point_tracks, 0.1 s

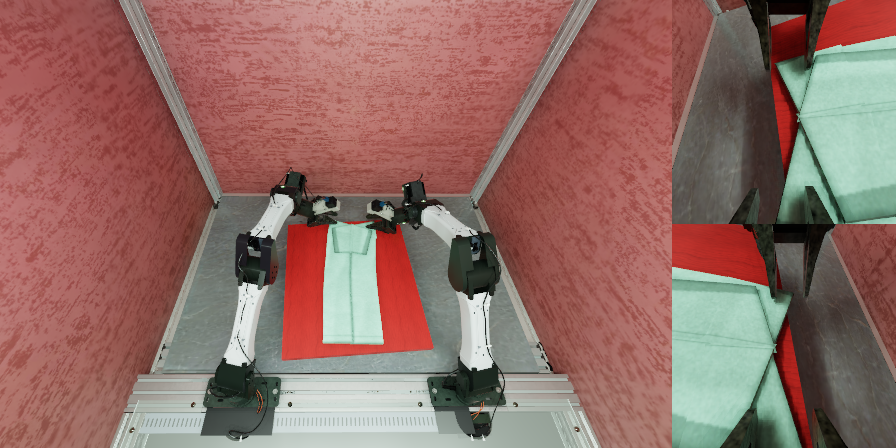R 121 -8 992, -84 17 52, 7 -91 41, 35. L -9 -20 1001, 83 29 48, -8 91 -42, 32. Camera 887, 1 -63 -78
0: (401.8, 215.5, 0.931)
1: (369.6, 228.8, 0.981)
2: (369.8, 215.0, 1.004)
10: (304.4, 207.9, 0.943)
11: (333.0, 225.0, 0.990)
12: (334.1, 212.1, 1.012)

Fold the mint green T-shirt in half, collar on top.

0: (402.8, 216.1, 0.930)
1: (370.8, 229.3, 0.984)
2: (371.4, 215.5, 1.008)
10: (304.6, 208.4, 0.945)
11: (333.0, 225.7, 0.992)
12: (334.2, 212.6, 1.014)
